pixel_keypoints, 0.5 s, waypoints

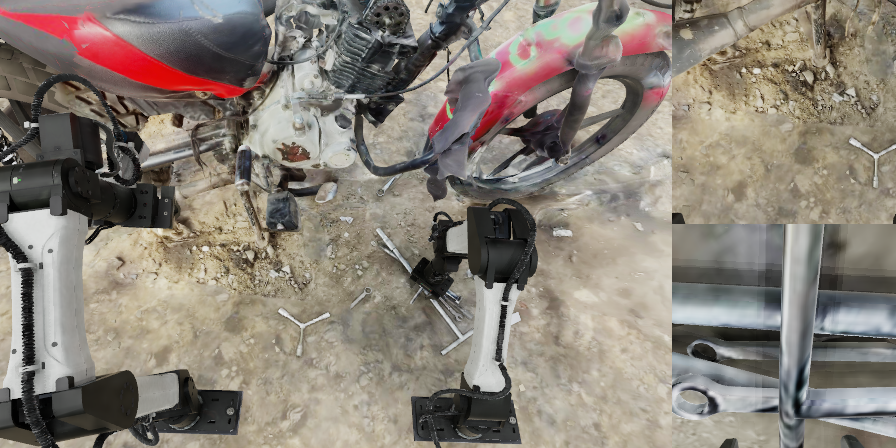R 239 188 1085, -22 58 79, 77 60 -23, 45. L -326 -25 666, 2 6 100, 100 3 -2, 94. Camera 1048, 2 -53 -85

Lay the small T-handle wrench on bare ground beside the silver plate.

R604564487582592483587599493 L271466500
